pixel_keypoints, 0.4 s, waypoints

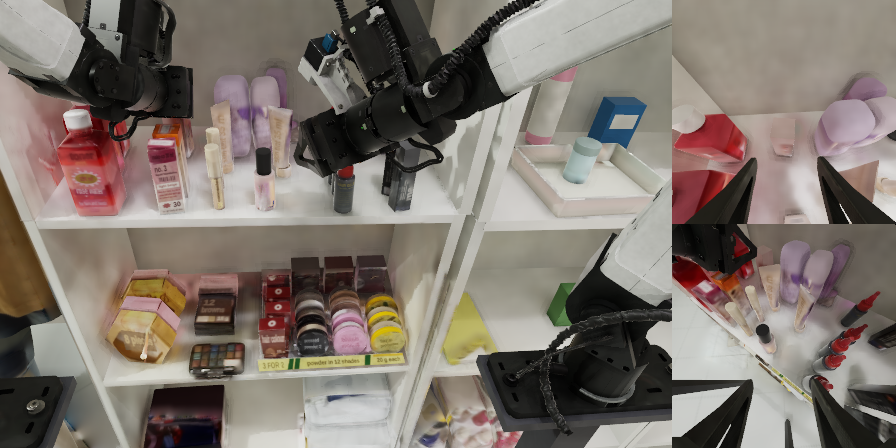R -21 -97 615, -56 12 82, 74 -38 56, 61. L -256 -193 706, -8 -20 98, 100 2 9, 61. Camera 420, 5 -79 -61

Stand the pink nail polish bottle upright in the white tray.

R521343519440393508483367509 L294316401356318417291315415
